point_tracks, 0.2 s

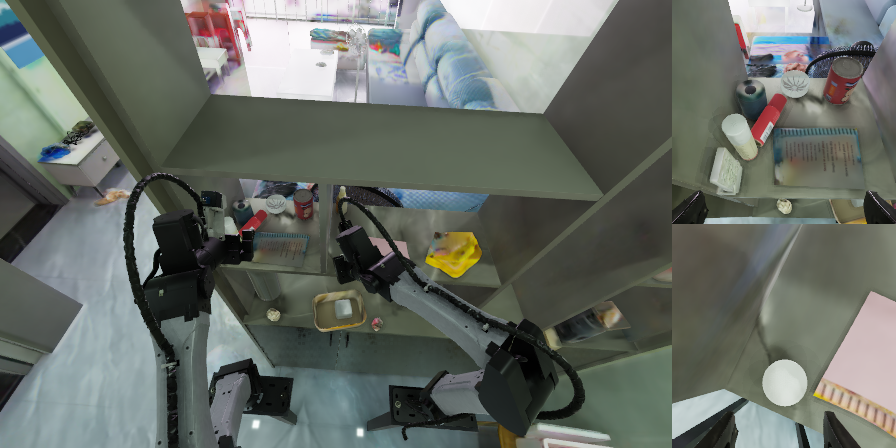R 29 106 758, -24 2 97, 94 -23 24, 52. L -238 19 622, 3 -34 94, 100 5 -1, 93. Camera 1127, 3 -62 -79
0: (360.8, 268.4, 0.642)
1: (334.2, 266.1, 0.750)
2: (358.6, 259.1, 0.767)
10: (205.7, 256.7, 0.510)
11: (255.6, 233.9, 0.622)
12: (205.8, 231.2, 0.623)

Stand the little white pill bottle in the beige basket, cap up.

0: (358.8, 265.6, 0.651)
1: (333.0, 263.0, 0.760)
2: (357.1, 256.0, 0.776)
10: (205.6, 256.7, 0.509)
11: (255.6, 233.9, 0.622)
12: (205.8, 231.2, 0.623)
